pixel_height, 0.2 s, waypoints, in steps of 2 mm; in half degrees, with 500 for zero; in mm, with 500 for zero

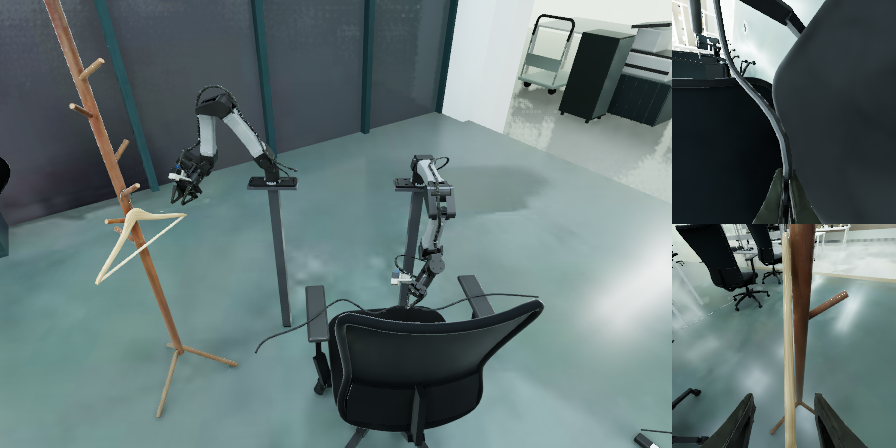R -636 893 1415, -34 33 -88, -92 10 39, 50. L 262 1150 1088, -56 54 -63, 20 83 52, 6. Camera 1779, 0 58 82, 100 0 0

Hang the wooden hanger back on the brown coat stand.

R173209436500500501494 L407303323504499502494
